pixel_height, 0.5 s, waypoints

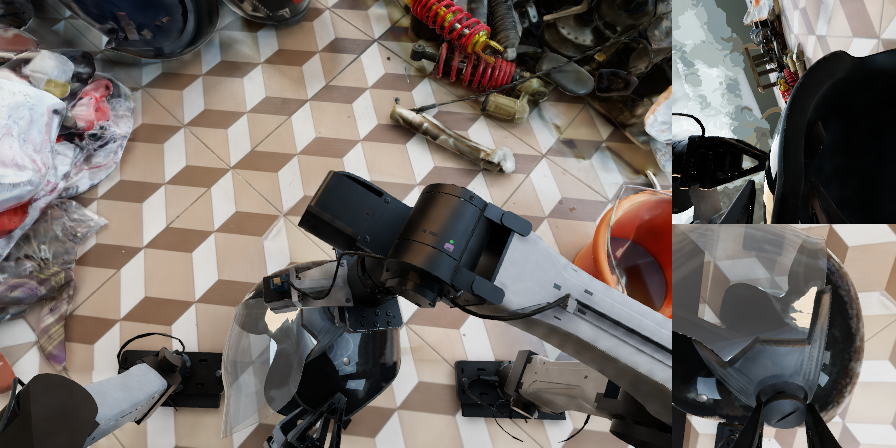R 2 483 52, -34 93 -17, -15 13 98, 31. L -11 508 -68, 54 17 82, -33 95 2, 39. Camera 725, -1 95 32, 100 1 0

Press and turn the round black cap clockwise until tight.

R342306245500501500493 L332401215500500501479
